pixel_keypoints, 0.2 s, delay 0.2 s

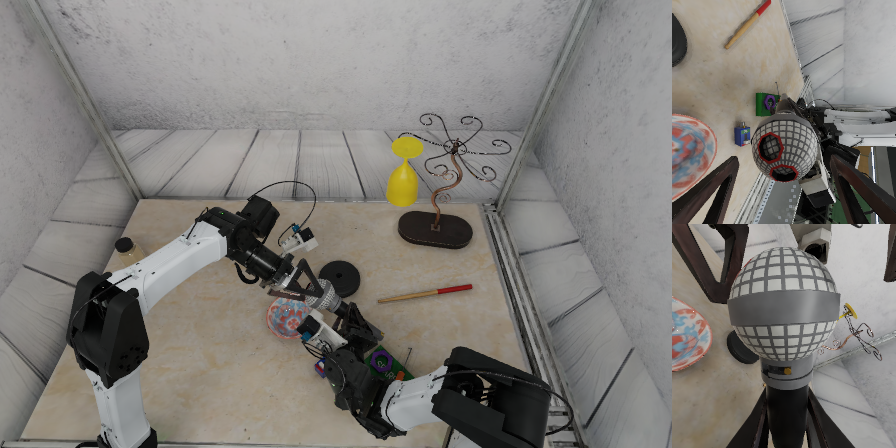R 27 188 819, 0 -68 73, 59 -59 -55, 31. L -57 144 792, 78 59 20, 42 -24 -88, 91. Camera 895, -1 -66 -75

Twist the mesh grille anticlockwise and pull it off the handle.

R514711500507637495518625505 L434557513491601506472609513
